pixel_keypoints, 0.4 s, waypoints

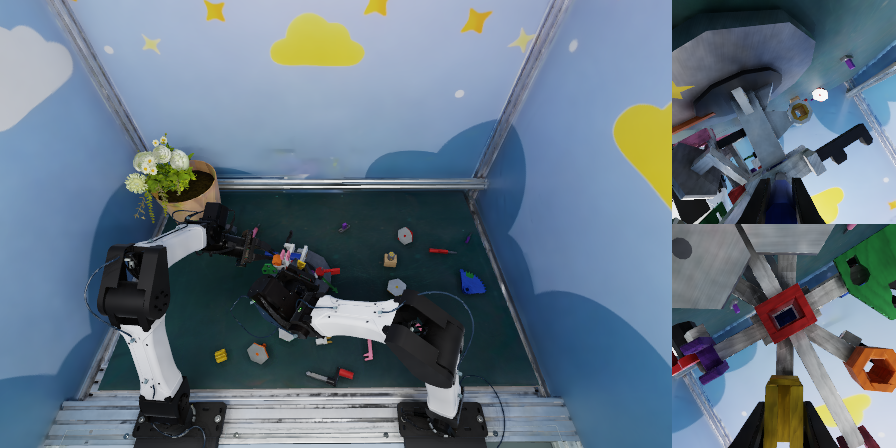R -95 107 833, 3 -51 86, -85 -47 -25, 22. L -189 89 930, 86 24 45, 15 -96 23, 17. Camera 889, 0 -63 -77

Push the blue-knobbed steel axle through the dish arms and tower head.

R457610499467563496460558503 L405533497446542493445552498
